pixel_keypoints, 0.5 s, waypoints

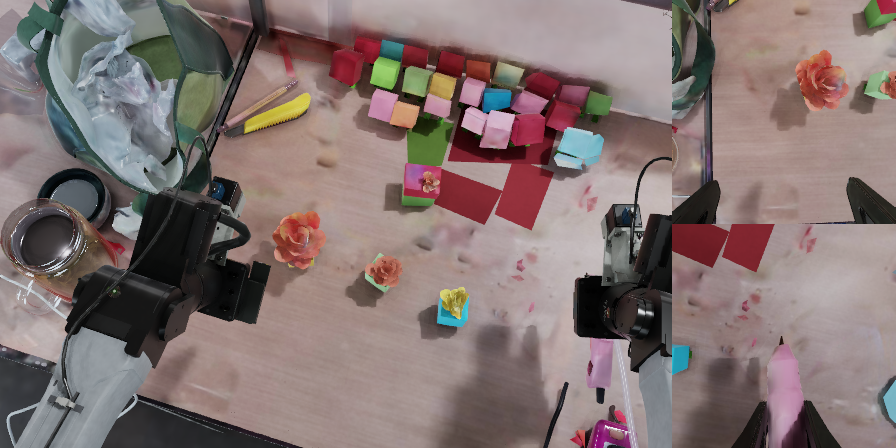R 324 93 805, 11 1 99, 99 2 -11, 26. L -137 56 802, 16 -6 99, 95 27 -13, 92. Camera 953, 0 -36 -93

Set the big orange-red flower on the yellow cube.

R788655577750638564765645568 L347590492429582494339544492
